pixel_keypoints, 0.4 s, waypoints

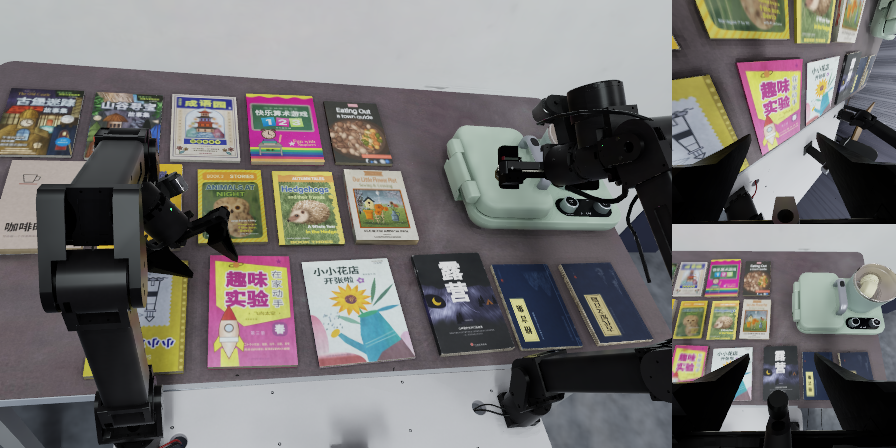R 294 -75 830, -24 5 97, 97 0 24, 87. L -201 65 850, 48 62 63, 88 -33 -35, 87. Camera 839, 18 -61 -77

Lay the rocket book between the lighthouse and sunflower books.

R739409500657425501721428500 L337424345398480431322484384
